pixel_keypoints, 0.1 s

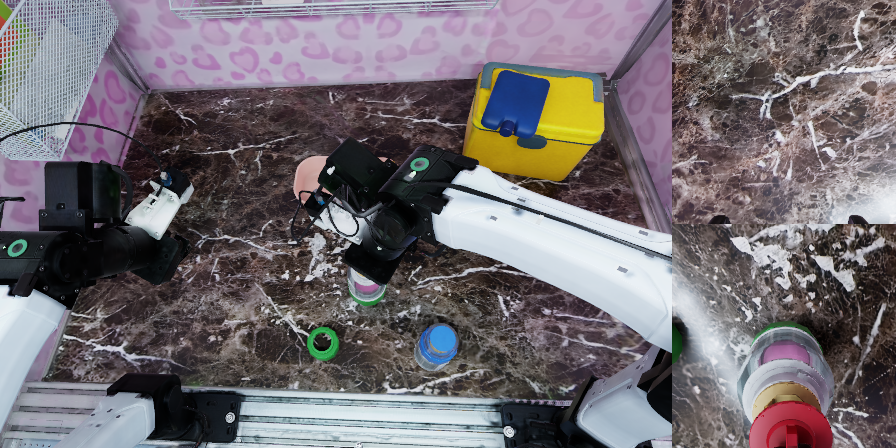R 52 51 592, -12 35 93, 53 -77 36, 3. L -257 28 603, 8 -3 100, 88 46 -6, 51. Camera 699, -8 -46 -88

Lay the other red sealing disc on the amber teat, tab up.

R550516513530562511536546508 L286538500356544500315510500
